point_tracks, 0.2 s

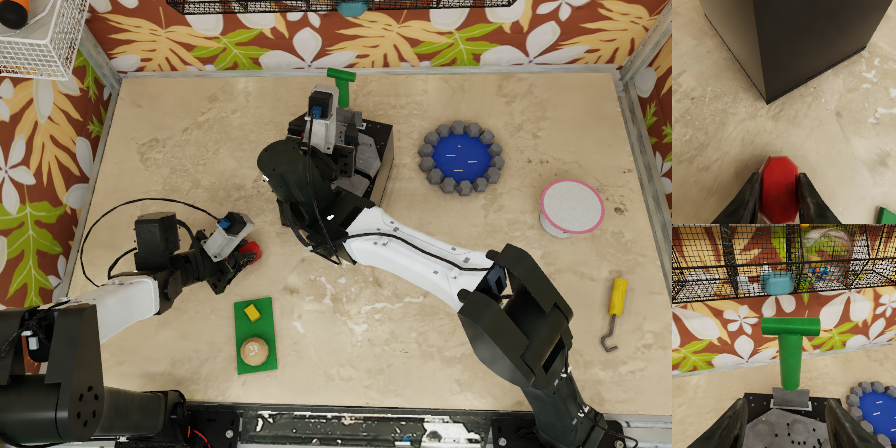R -5 -169 757, 23 -83 51, 97 20 -12, 58. L -167 51 895, 64 -19 75, 62 71 -35, 30. Camera 866, -5 -40 -91
0: (313.6, 176.4, 0.696)
1: (309.1, 112.8, 0.761)
2: (357.1, 121.1, 0.752)
10: (191.0, 267.5, 0.805)
11: (254.0, 260.9, 0.886)
12: (239.4, 241.6, 0.904)

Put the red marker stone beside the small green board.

0: (313.6, 176.4, 0.696)
1: (309.5, 112.9, 0.761)
2: (356.7, 121.1, 0.752)
10: (191.5, 269.4, 0.805)
11: (250.4, 257.0, 0.891)
12: (244.5, 249.2, 0.898)
